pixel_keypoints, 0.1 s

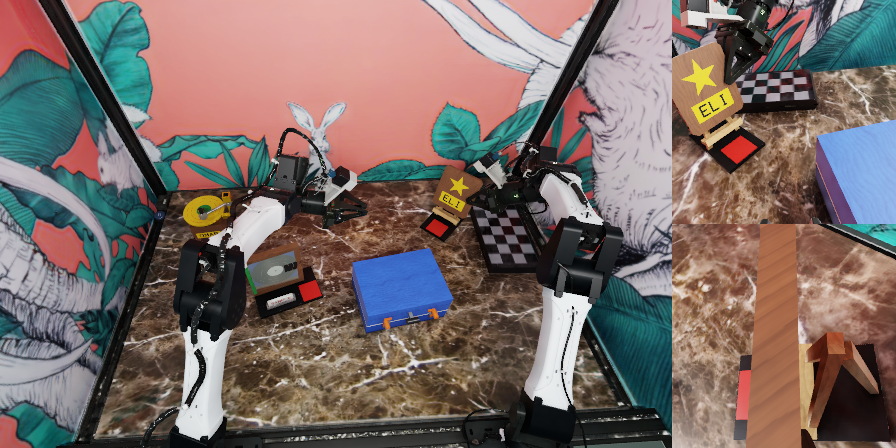R 369 -67 959, -66 9 74, 65 -41 63, 8. L 61 -34 822, 98 13 18, 0 82 -58, 19. Camera 827, -1 -63 -78

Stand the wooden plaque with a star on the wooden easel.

R680454501632466503635463498 L476467500526486502526470497
